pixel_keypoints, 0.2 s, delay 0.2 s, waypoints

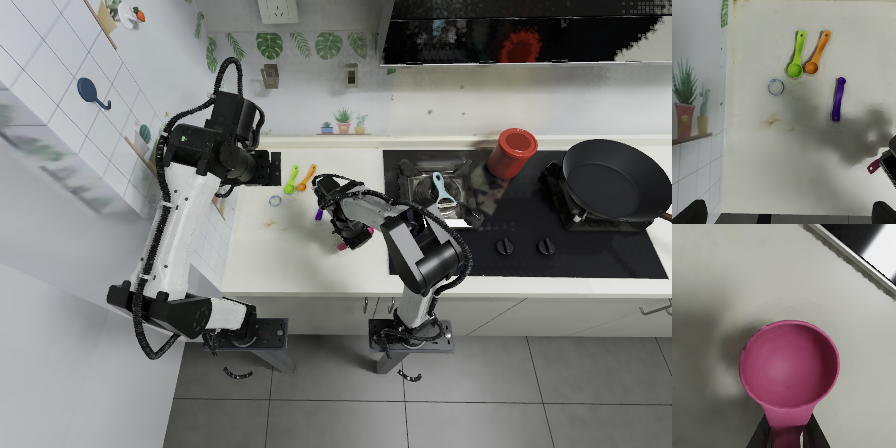R 52 42 949, 16 37 91, 56 73 -40, 18. L -176 -107 730, 4 0 100, 100 -2 -4, 94. Camera 887, -2 -48 -88

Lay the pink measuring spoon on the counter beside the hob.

R512504523514521518521532522 L401411500
